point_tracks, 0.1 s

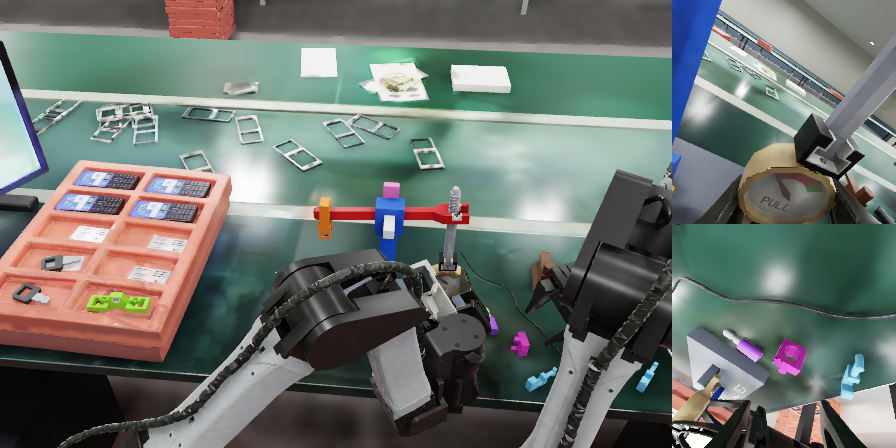R 299 145 849, -41 56 71, 38 82 -42, 50. L 168 91 894, 8 -66 74, 84 -36 -41, 58. Camera 730, 0 -76 -64
0: (603.7, 283.6, 0.763)
1: (529.8, 303.2, 0.864)
2: (555.5, 346.2, 0.834)
10: (451.6, 348.3, 0.805)
11: (469.9, 275.4, 0.878)
12: (423.0, 291.6, 0.910)

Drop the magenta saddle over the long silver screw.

0: (596.7, 277.6, 0.775)
1: (533.1, 307.3, 0.877)
2: (554.5, 348.6, 0.832)
10: (451.6, 348.3, 0.805)
11: (457.2, 279.8, 0.887)
12: (435.2, 287.4, 0.902)
